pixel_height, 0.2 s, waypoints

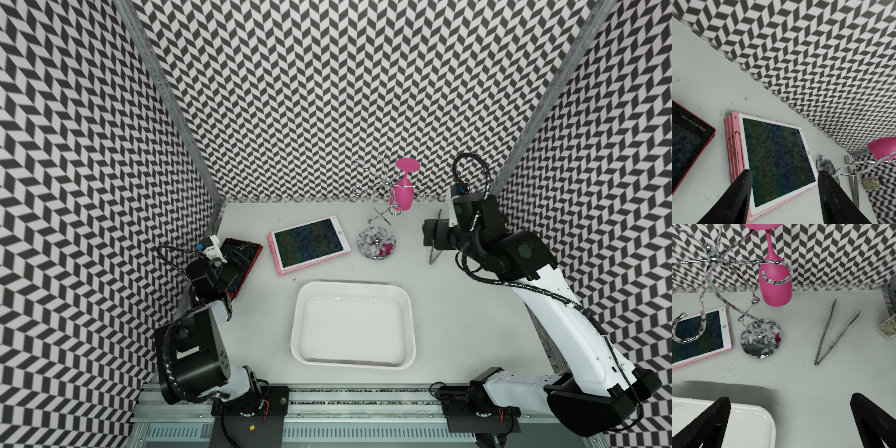R 260 561 438, -5 64 77, 100 3 4, 85. L -291 744 500, 28 19 94, 67 -74 -5, 46. Camera 910, -1 78 63, 100 1 0

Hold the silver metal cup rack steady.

R442208382512496497501 L252245167505513507499
